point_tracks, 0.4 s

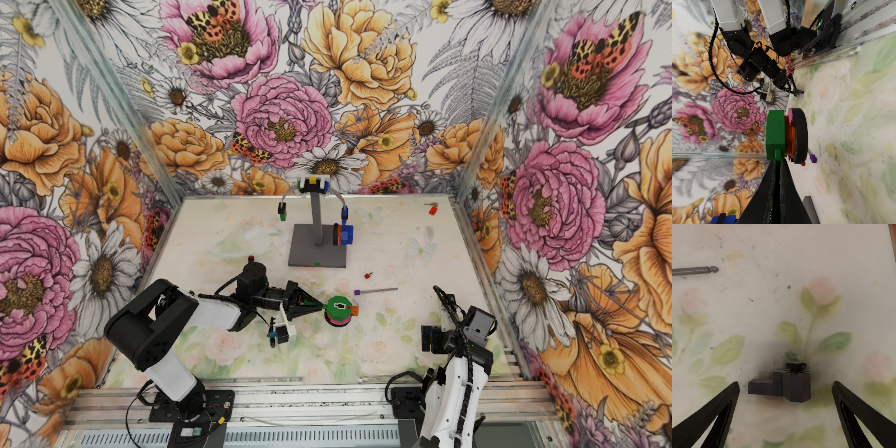R 297 309 842, 4 13 99, 100 0 -4, 95. L -52 220 801, 99 17 3, -15 76 63, 7. Camera 887, 0 -64 -77
0: (456.8, 344.6, 0.723)
1: (420.8, 333.1, 0.844)
2: (461.9, 333.5, 0.840)
10: (272.5, 298.9, 0.798)
11: (316.3, 309.0, 0.809)
12: (317.3, 303.1, 0.792)

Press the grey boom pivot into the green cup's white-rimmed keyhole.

0: (453.5, 347.3, 0.738)
1: (417.9, 337.2, 0.857)
2: (458.5, 338.0, 0.855)
10: (272.5, 298.8, 0.798)
11: (316.4, 308.2, 0.807)
12: (317.2, 303.8, 0.794)
